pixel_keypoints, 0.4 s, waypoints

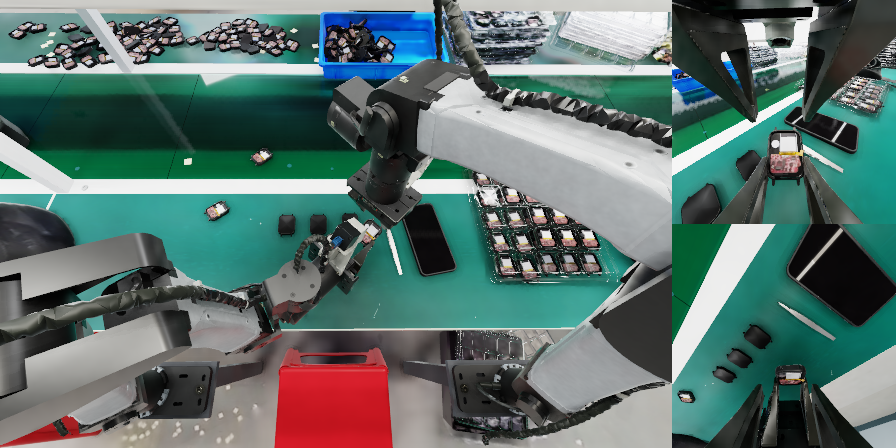R 72 -16 490, -1 42 91, 71 64 -30, 48. L 48 30 515, 68 -54 49, 71 64 -28, 36. Camera 562, 1 -42 -91

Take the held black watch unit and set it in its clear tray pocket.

R546453558520488543549525542 L480584500529528510521518490
